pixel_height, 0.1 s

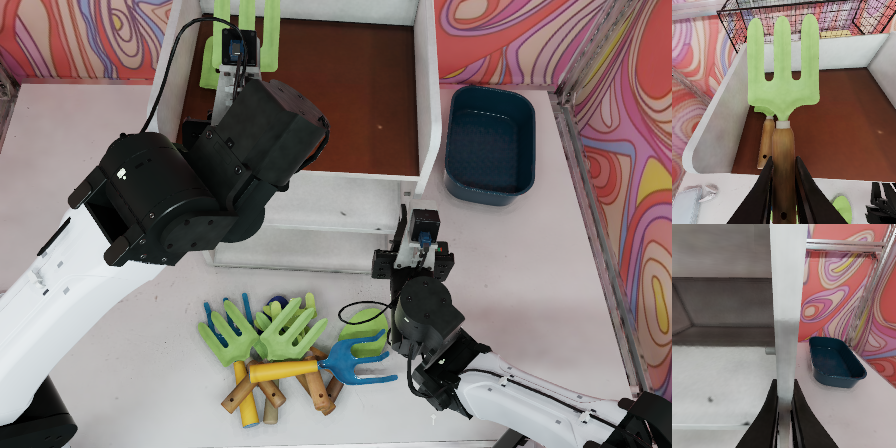R 133 655 357, 4 5 100, 100 0 -4, 12. L -80 472 360, -6 53 85, 99 12 0, 22. Camera 867, 4 89 46, 100 -5 0

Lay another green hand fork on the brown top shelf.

R409214212500500500496 L250120371495501507498
